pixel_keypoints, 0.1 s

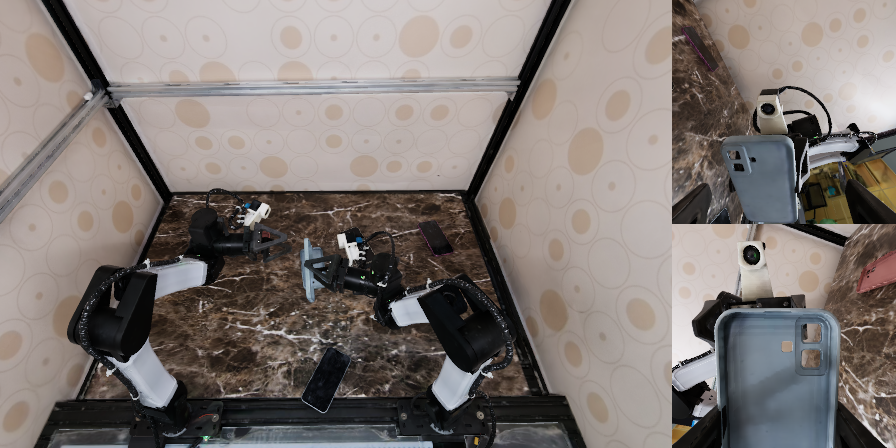R -59 110 802, -96 -22 16, 6 41 91, 74. L -129 49 803, 100 -1 3, 2 -33 -94, 95. Camera 885, 0 -64 -77

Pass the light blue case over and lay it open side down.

R524580479476550478478562470 L404527499449516493455537493
